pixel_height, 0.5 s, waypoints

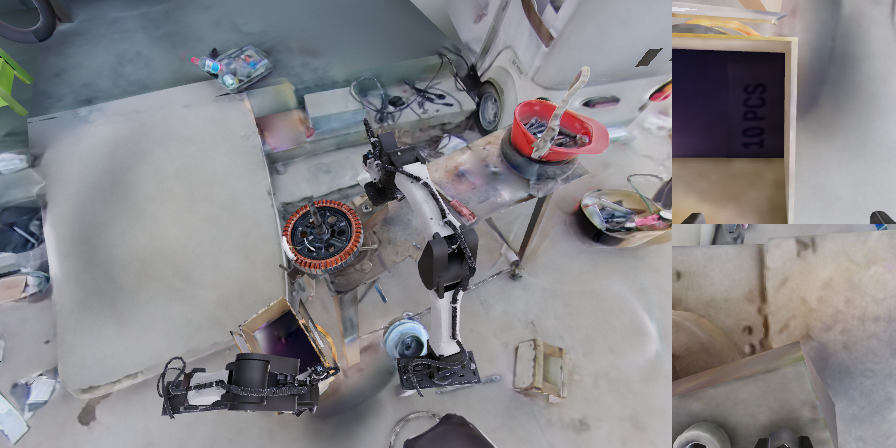R 107 790 561, -13 96 25, 90 1 43, 13. L -127 1134 89, 24 96 17, 59 -1 -81, 74. Camera 1529, -2 86 52, 100 2 0

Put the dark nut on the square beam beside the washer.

R377197738505501501495 L303388395500500500499
